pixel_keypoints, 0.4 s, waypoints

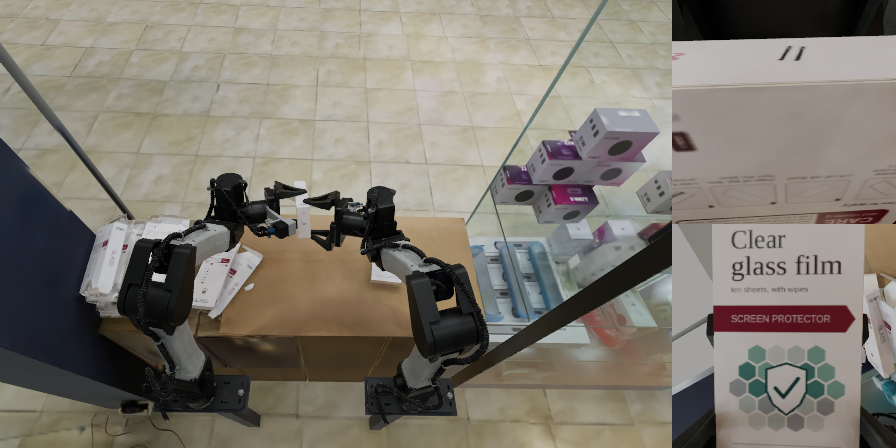R -65 -16 882, -96 -15 22, -2 88 48, 81. L -85 -42 929, 95 -12 30, -4 88 48, 81. Camera 943, 2 -54 -84

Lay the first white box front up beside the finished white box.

R522502500473464501473515497 L417484500466506502465446496
